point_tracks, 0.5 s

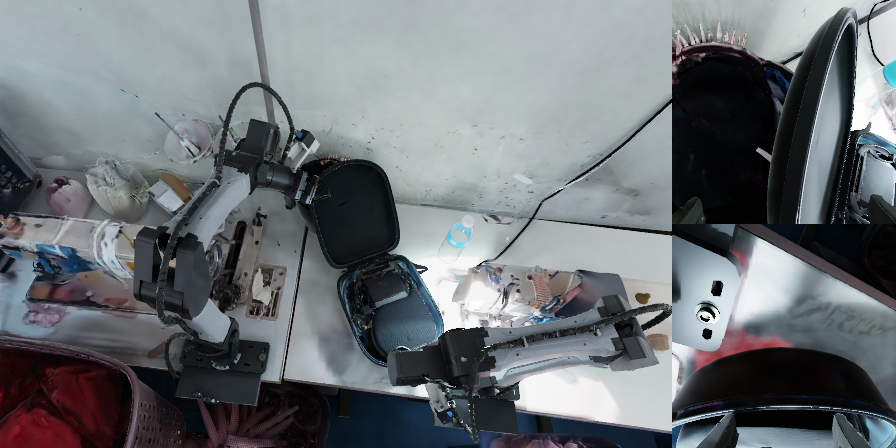R 173 297 839, -12 29 95, -94 27 -20, 55. L -51 -89 912, 68 11 72, 64 37 -67, 92. Camera 946, 2 -51 -86
0: (435.6, 363.3, 0.725)
1: (430.6, 354.2, 0.847)
2: (399.6, 366.2, 0.831)
10: (274.1, 176.2, 0.825)
11: (329.6, 194.0, 0.874)
12: (300.9, 179.5, 0.949)

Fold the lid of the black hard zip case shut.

0: (436.7, 363.9, 0.730)
1: (432.9, 354.1, 0.852)
2: (401.7, 366.6, 0.837)
10: (278.3, 173.9, 0.827)
11: (334.8, 190.8, 0.870)
12: (307.2, 174.8, 0.948)
